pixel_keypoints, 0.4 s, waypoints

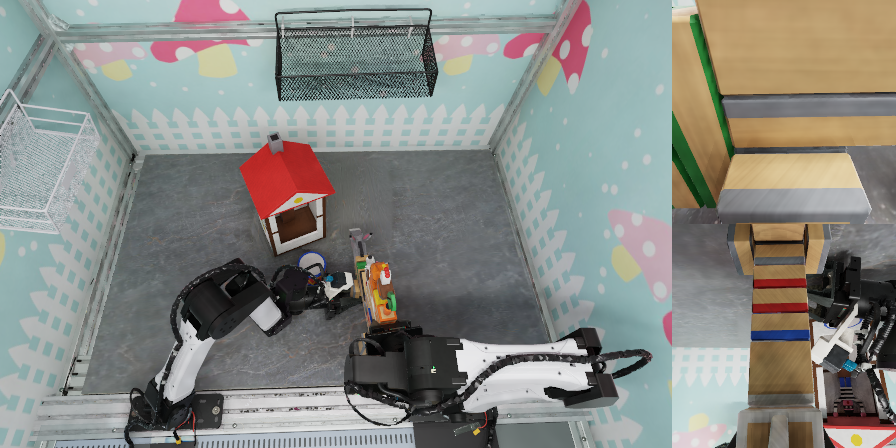R 93 195 786, -12 -24 96, -99 13 -10, 31. L 59 176 1003, 97 -3 24, 15 85 -51, 30. Camera 986, 2 -51 -86

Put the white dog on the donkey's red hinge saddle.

R564701503568645504527655501 L476609500523611510523599495
